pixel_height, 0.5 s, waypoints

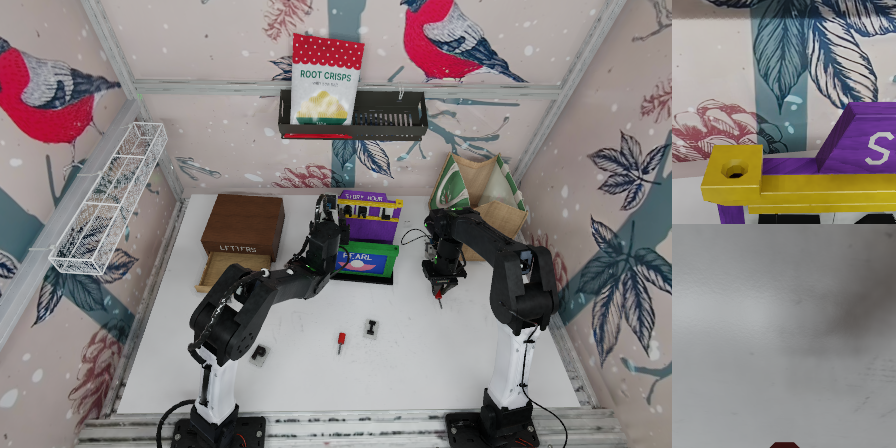R 302 859 464, 1 97 -25, 100 1 9, 16. L 9 718 626, 12 13 98, 99 -2 -12, 34. Camera 919, 2 78 63, 100 -2 0

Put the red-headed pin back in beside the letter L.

R444278140539482520484 L334215192499499501497
